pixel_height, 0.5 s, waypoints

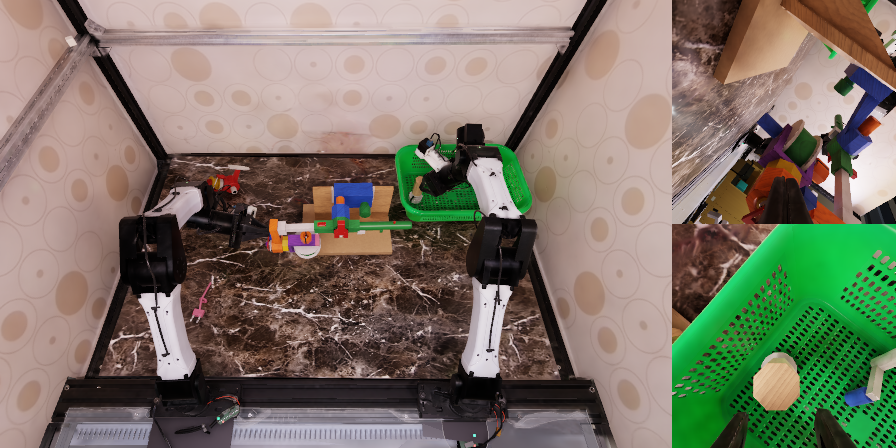R 271 808 647, -32 86 40, 78 0 63, 42. L -179 791 473, 96 27 -5, 26 -81 52, 0. Camera 912, 0 85 53, 100 0 0

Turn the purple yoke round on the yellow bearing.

R429183104500500500501 L266229150501500499500
